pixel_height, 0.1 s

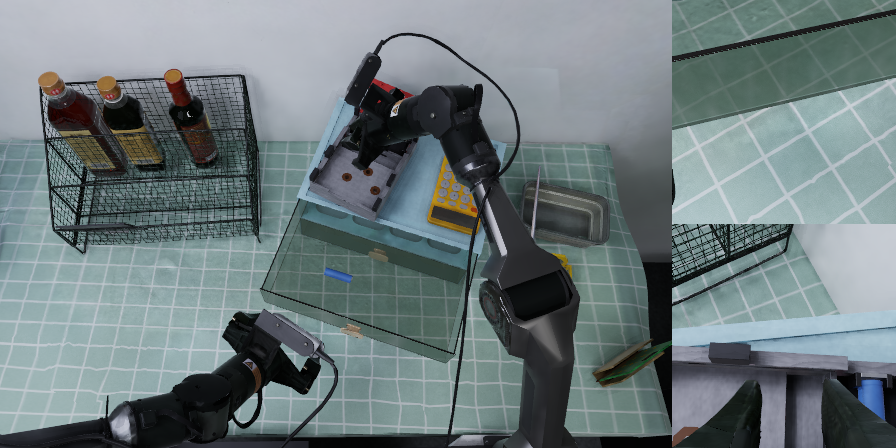R 38 692 489, -50 79 35, 44 -12 89, 25. L -65 797 177, 36 77 54, 84 0 -55, 99. Camera 937, 1 90 43, 100 -1 0

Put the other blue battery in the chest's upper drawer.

R361125247503505499501 L287338140500500500501
